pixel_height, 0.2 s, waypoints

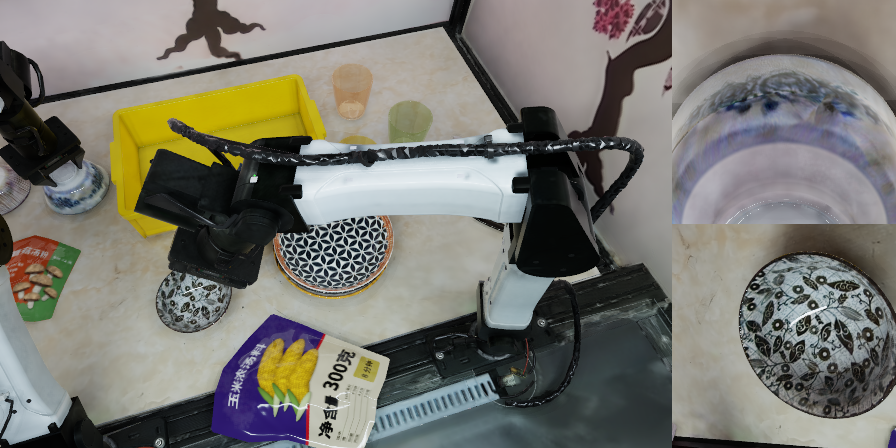R -178 541 240, -48 87 4, 87 49 -10, 45. L -489 640 474, -12 98 13, 67 -2 74, 45. Camera 711, 0 87 50, 100 0 0

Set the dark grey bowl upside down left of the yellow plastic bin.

R204271166500500499501 L063177066497498500455
